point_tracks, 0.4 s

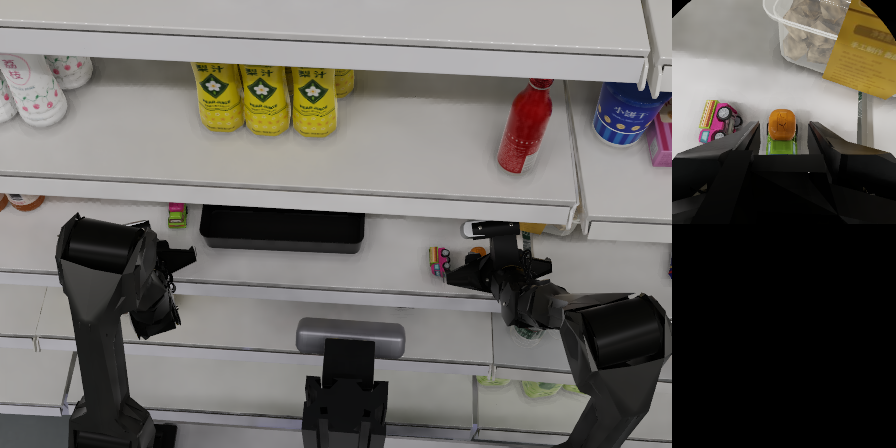R 237 55 1321, -9 -24 97, 99 -11 6, 37. L -318 35 1358, -30 -42 86, -95 22 -22, 34. Camera 1248, 0 -48 -88
0: (507.3, 281.6, 1.205)
1: (468.2, 260.7, 1.320)
2: (503.3, 256.6, 1.323)
10: (147.6, 280.9, 1.255)
11: (123.2, 249.6, 1.352)
12: (156.6, 241.9, 1.364)

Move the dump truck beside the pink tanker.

0: (507.2, 281.5, 1.205)
1: (468.6, 260.6, 1.320)
2: (503.0, 256.6, 1.323)
10: (151.8, 277.5, 1.274)
11: (129.6, 245.3, 1.371)
12: (159.0, 238.6, 1.382)
